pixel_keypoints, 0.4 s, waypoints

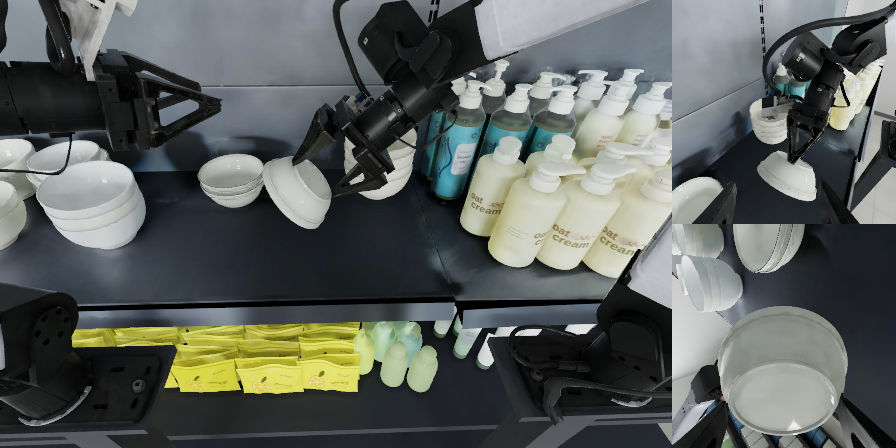R -23 -70 478, -75 54 39, 65 47 59, 76. L -148 -135 359, 81 -22 54, 56 54 -62, 57. Camera 393, 0 -75 -66

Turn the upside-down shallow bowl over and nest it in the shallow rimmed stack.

R595339456496358428510412389 L277355605409365523398330532
